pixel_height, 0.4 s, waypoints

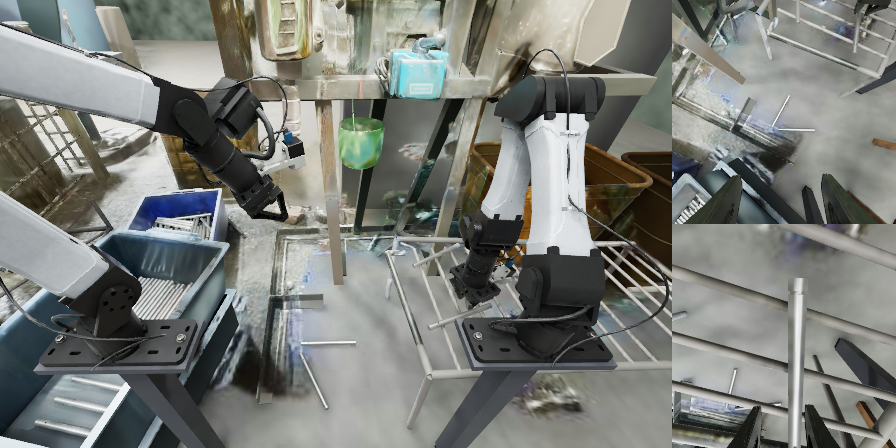R 339 614 469, 8 100 4, 36 1 -93, 32. L -112 325 465, 44 85 29, 51 3 -86, 59. Camera 1000, 1 62 79, 100 -1 0

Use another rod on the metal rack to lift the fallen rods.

R446276413519493464501 L339254578511527497487
